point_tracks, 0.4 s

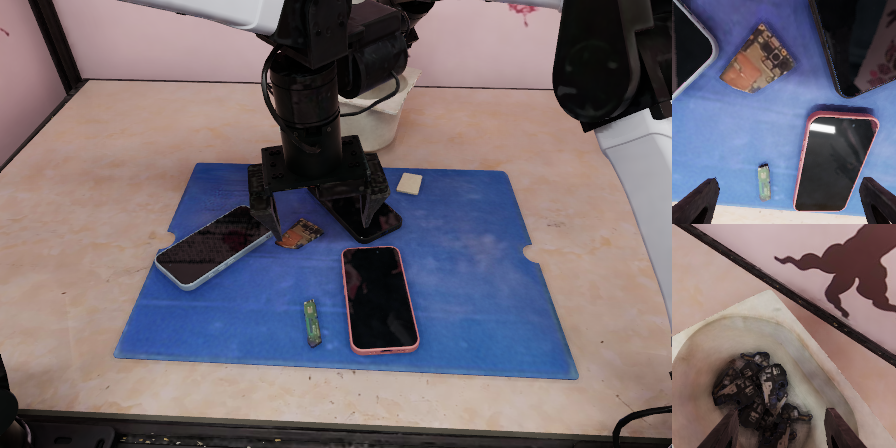R 35 -265 738, -30 5 95, 85 -44 29, 55. L -17 -2 532, 6 71 70, 99 -15 8, 92. Camera 445, 0 -74 -68
0: (389.8, 18.4, 0.624)
1: (338.2, 62.6, 0.727)
2: (378.1, 46.5, 0.749)
10: (310.7, 132.2, 0.448)
11: (369.3, 214.6, 0.537)
12: (271.4, 229.7, 0.528)

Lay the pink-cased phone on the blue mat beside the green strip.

0: (389.7, 18.4, 0.624)
1: (338.1, 62.6, 0.727)
2: (378.1, 46.4, 0.749)
10: (304.3, 135.0, 0.451)
11: (363.4, 216.0, 0.540)
12: (265.4, 231.3, 0.531)
